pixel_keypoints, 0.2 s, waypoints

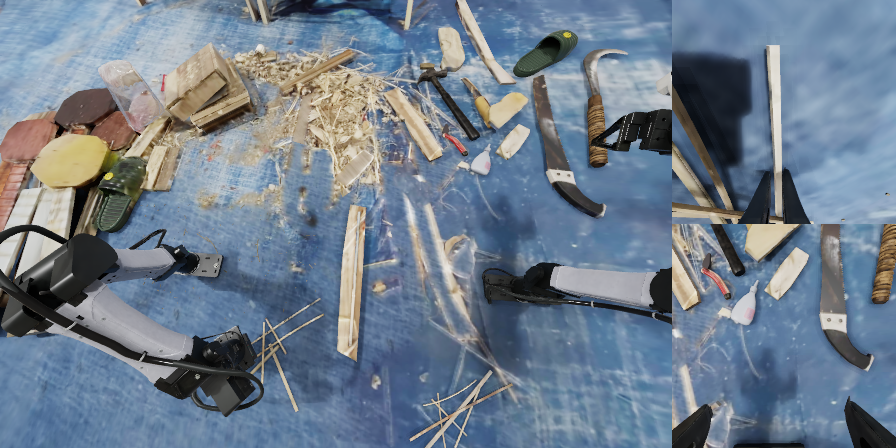R 581 -164 475, 6 -14 99, 99 9 -5, 92. L -241 335 646, 4 32 95, -55 -78 29, 6. Camera 722, -4 -33 -94

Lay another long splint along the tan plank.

R867355500 L392706445411685453414694457
